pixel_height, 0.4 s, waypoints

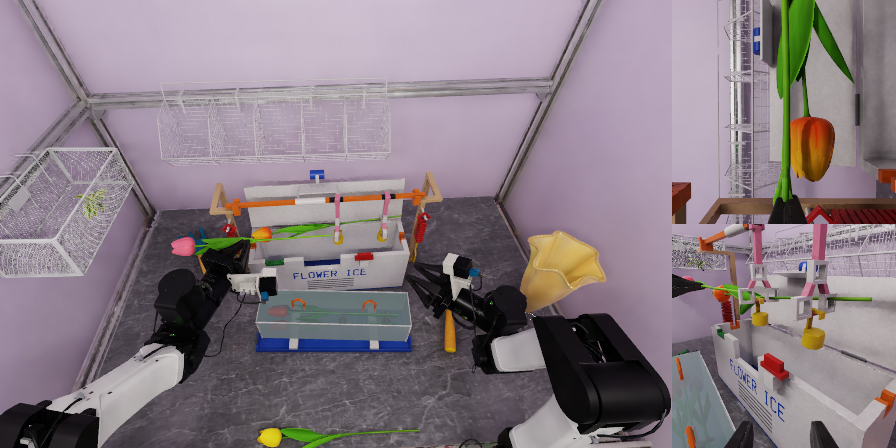R 166 622 415, -81 -9 58, 58 0 81, 35. L -197 566 450, 36 1 93, 0 100 0, 2. Camera 809, -1 74 67, 100 1 0

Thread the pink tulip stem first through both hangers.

R415273187500500500501 L245244242501500501498
